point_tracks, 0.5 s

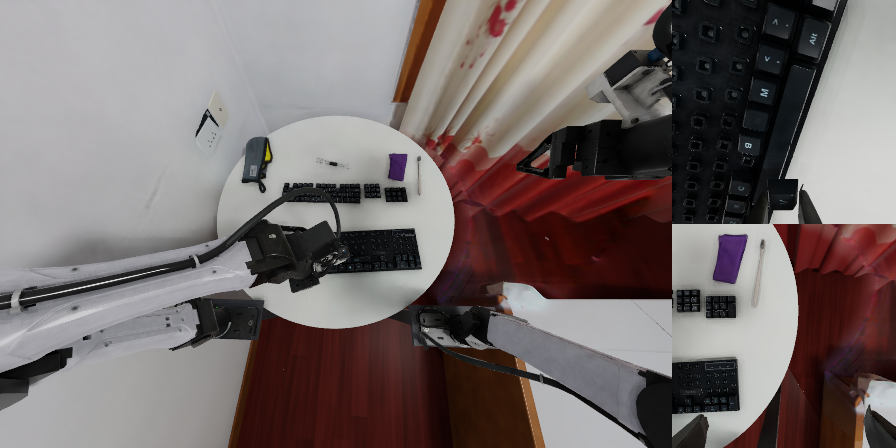R 359 -97 313, 1 -8 100, 100 0 -1, 92. L -72 123 509, 11 33 94, 31 88 -35, 16. Camera 573, -1 -38 -92
0: (688.3, 138.8, 0.193)
1: (519.9, 165.2, 0.313)
2: (588.7, 165.2, 0.312)
10: (295.3, 263.9, 0.397)
11: (310.8, 276.7, 0.503)
12: (307.3, 263.6, 0.516)

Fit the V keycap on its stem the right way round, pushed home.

0: (688.6, 138.7, 0.193)
1: (520.1, 165.1, 0.313)
2: (588.9, 165.1, 0.312)
10: (297.0, 249.7, 0.409)
11: (309.2, 264.5, 0.516)
12: (308.3, 253.9, 0.526)
